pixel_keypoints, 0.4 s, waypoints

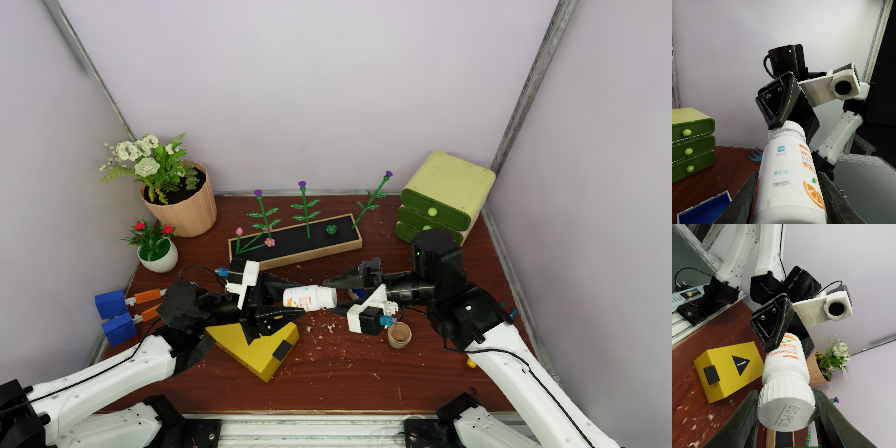R -5 125 589, -97 14 19, -18 -96 -20, 40. L -66 135 602, 98 -15 -15, -1 69 -72, 42. Camera 877, -2 -64 -77

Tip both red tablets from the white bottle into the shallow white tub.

R566598498500628497495589501 L399626501460636505463599492
